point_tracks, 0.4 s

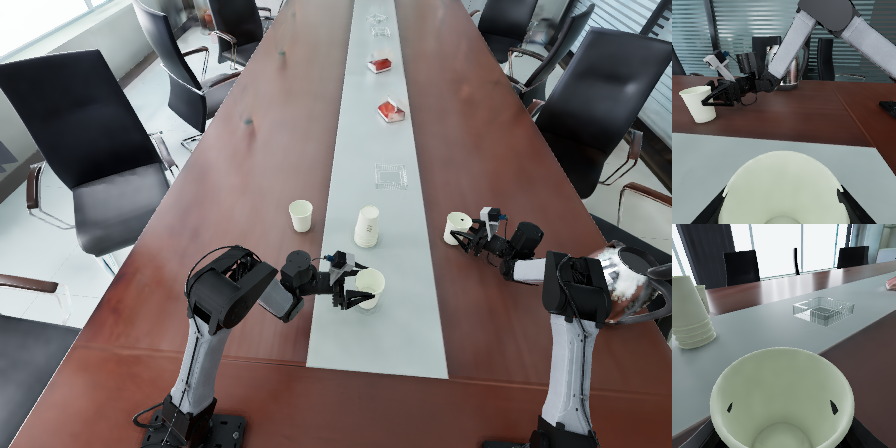R 384 11 1004, -77 -44 45, 63 -53 57, 66. L 82 148 806, 100 1 3, 2 75 -66, 70. Camera 810, 2 -66 -75
0: (497.6, 245.7, 0.950)
1: (453.2, 235.0, 0.980)
2: (464.7, 220.4, 1.029)
10: (320.6, 283.0, 0.802)
11: (370.1, 299.2, 0.776)
12: (367.1, 267.9, 0.836)

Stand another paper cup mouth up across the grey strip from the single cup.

0: (495.7, 244.6, 0.952)
1: (451.6, 233.7, 0.982)
2: (463.3, 218.6, 1.028)
10: (320.6, 283.0, 0.802)
11: (370.1, 298.9, 0.777)
12: (367.1, 268.2, 0.835)
